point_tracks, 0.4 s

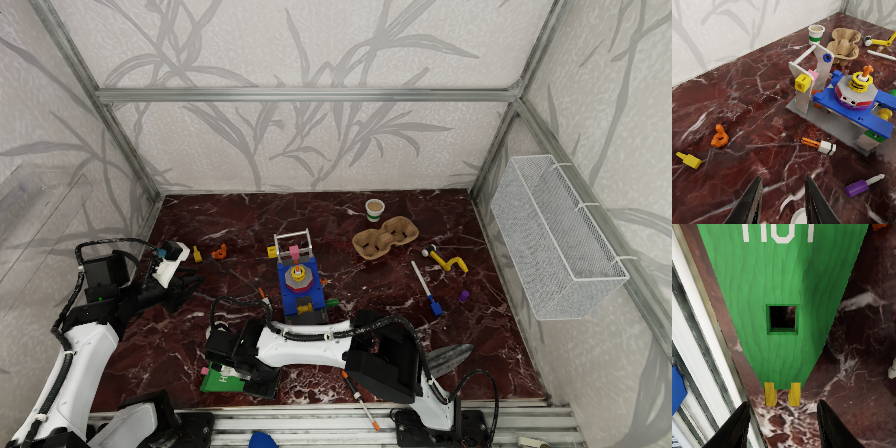R -155 362 791, -4 62 78, 17 -77 62, 50. L -325 122 791, 56 -20 81, 77 50 -41, 31. Camera 892, 0 -63 -78
0: (262.9, 364.6, 0.697)
1: (264.9, 396.1, 0.770)
2: (273.6, 364.3, 0.813)
10: (144.1, 295.2, 0.694)
11: (203.0, 282.6, 0.780)
12: (189.8, 270.2, 0.801)

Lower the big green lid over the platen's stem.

0: (265.1, 368.2, 0.713)
1: (267.1, 398.9, 0.785)
2: (275.5, 367.4, 0.829)
10: (144.2, 295.3, 0.694)
11: (203.2, 282.6, 0.780)
12: (189.9, 270.2, 0.801)
